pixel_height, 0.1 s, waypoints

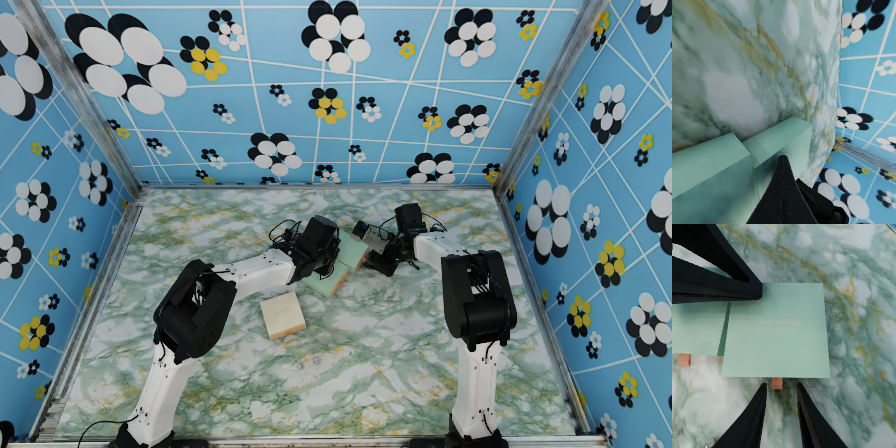R 99 882 548, -53 80 29, 49 1 87, 32. L -1 857 570, 33 70 64, 36 -72 60, 0. Camera 905, 1 80 61, 100 -1 0

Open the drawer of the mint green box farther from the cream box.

R368261021499501500501 L333251038499498500500
